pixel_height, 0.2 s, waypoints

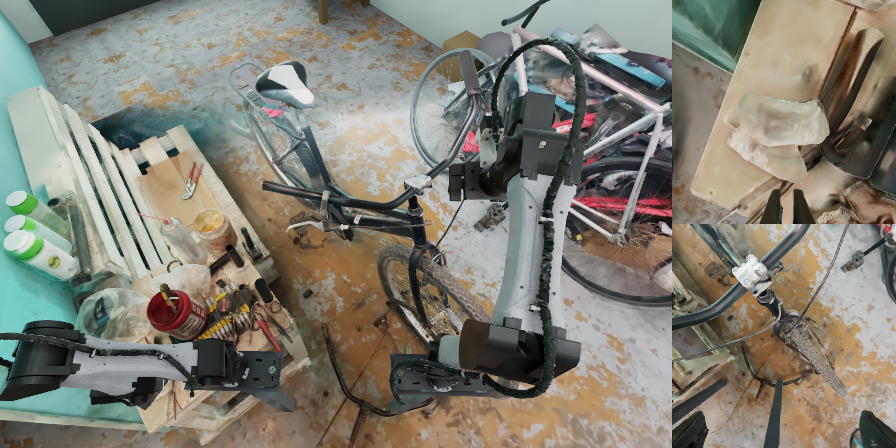R 256 548 417, 1 89 47, 100 0 -3, 93. L -518 1021 145, -37 91 18, 49 2 87, 9. Camera 1111, -2 85 53, 100 3 0

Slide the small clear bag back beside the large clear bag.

R477189564500500500501 L156383080499499500501
